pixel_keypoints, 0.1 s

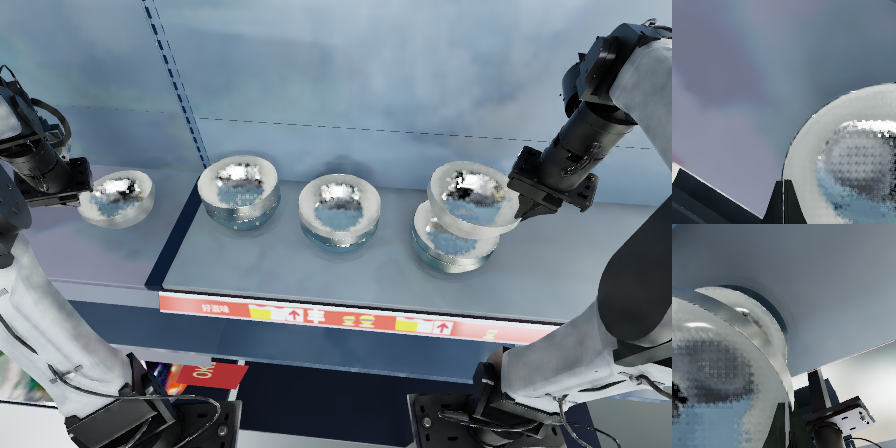R 286 -17 523, -6 56 82, 83 48 -27, 4. L -491 -43 639, -26 37 89, 91 -23 36, 3. Camera 575, 2 -63 -78

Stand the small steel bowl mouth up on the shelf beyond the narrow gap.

R726407512673485509685494512 L202412495240458497230461500
